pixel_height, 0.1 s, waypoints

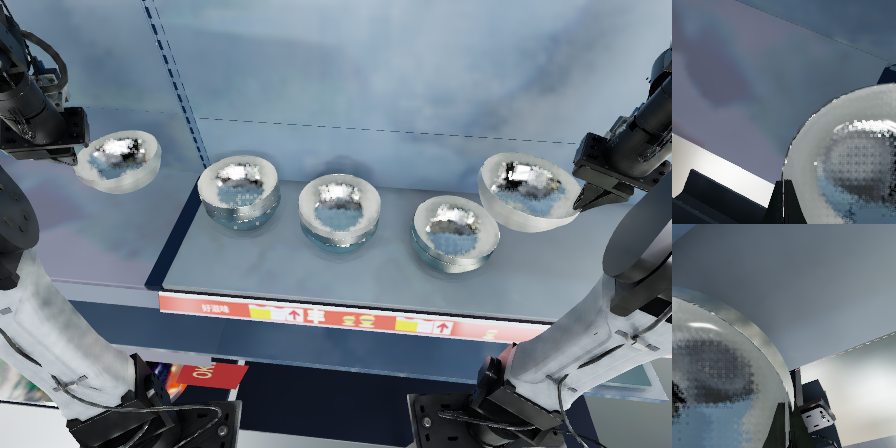R 369 363 339, -3 100 7, 85 6 -53, 4. L -435 380 443, -22 92 31, 94 12 32, 3. Camera 575, 1 78 63, 100 -2 0

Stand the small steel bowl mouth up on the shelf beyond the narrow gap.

R544204209501502498496 L066175157504499501497
